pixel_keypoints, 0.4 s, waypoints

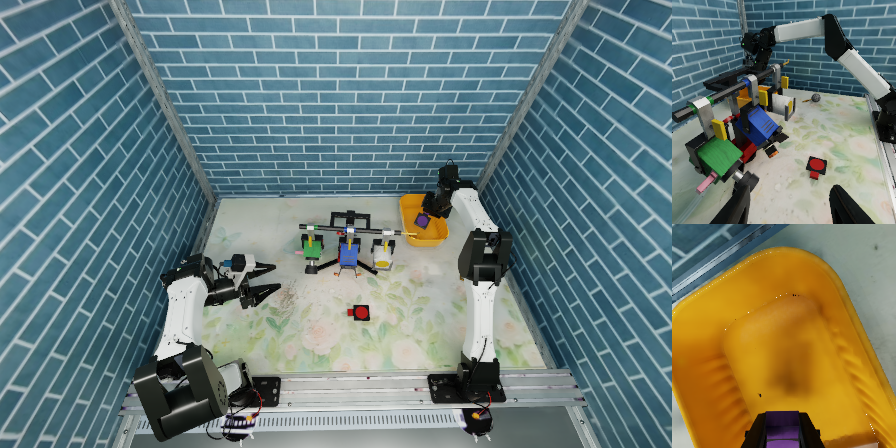R 356 -49 1067, -9 23 97, 89 46 -2, 21. L -159 136 702, 93 -19 32, 35 72 -60, 55. Camera 877, 1 -64 -77

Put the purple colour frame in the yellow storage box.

R603474523586486520593491520 L389598500442598500435561500
